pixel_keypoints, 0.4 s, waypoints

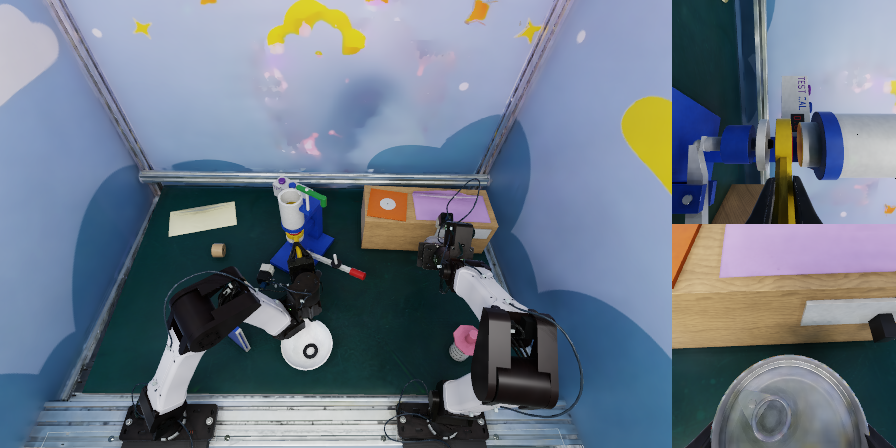R 278 79 924, 5 -9 99, 100 7 -4, 73. L -106 65 903, -24 -75 61, 1 -63 -77, 13. Camera 880, 2 -63 -77

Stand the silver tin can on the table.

R611573537585555532613559532 L469592500461532506462538495
